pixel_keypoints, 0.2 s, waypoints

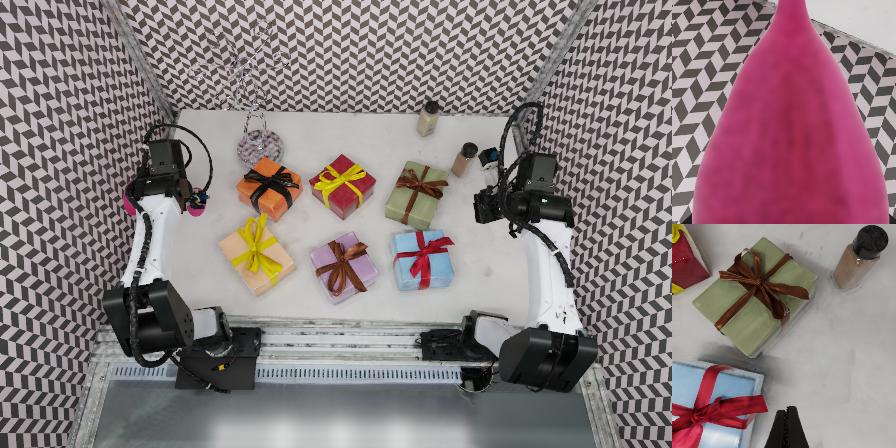R 326 -54 899, -18 -14 97, 96 -26 13, 0. L -444 -59 907, -71 4 70, 3 100 -2, 81. Camera 1004, 0 -46 -89

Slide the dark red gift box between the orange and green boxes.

R673472500 L341459542306498508311440526
